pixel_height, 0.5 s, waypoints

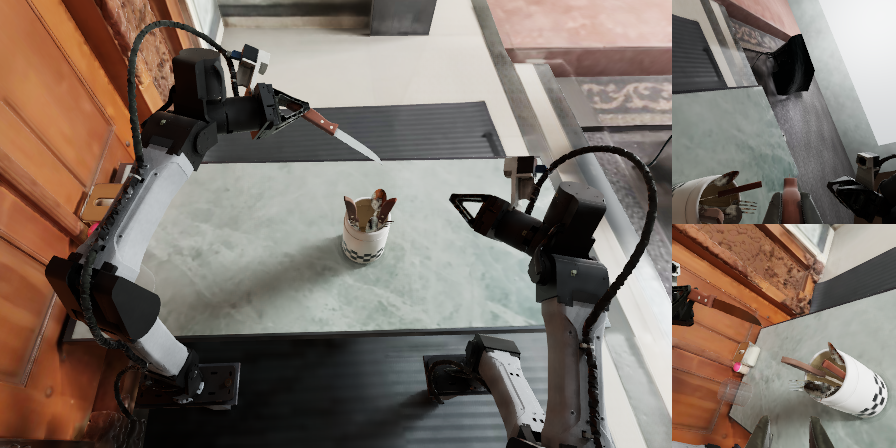R 228 563 384, -66 29 70, 62 73 29, 24. L -55 484 528, 87 26 42, 42 -83 -36, 12. Camera 892, 1 86 51, 100 -1 0

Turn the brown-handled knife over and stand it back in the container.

R457213307496496495499 L311120390517514540488
